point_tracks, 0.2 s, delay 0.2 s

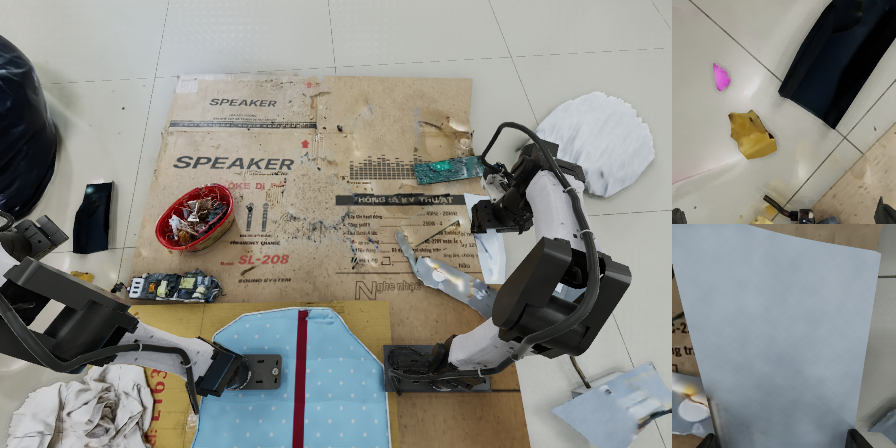R 347 9 775, 1 35 94, 100 -7 2, 60. L -609 56 698, -28 10 95, 70 -66 28, 92. Camera 834, -1 -40 -92
0: (513.0, 207.0, 0.663)
1: (470.4, 229.2, 0.775)
2: (505.2, 226.8, 0.776)
10: (1.3, 249.6, 0.583)
11: (64.9, 233.4, 0.713)
12: (13.6, 270.2, 0.682)

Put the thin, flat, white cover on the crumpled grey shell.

0: (574.6, 225.8, 0.677)
1: (526.6, 238.4, 0.794)
2: (557.2, 249.6, 0.783)
10: (1.3, 249.7, 0.583)
11: (64.8, 233.5, 0.713)
12: (13.6, 270.2, 0.682)
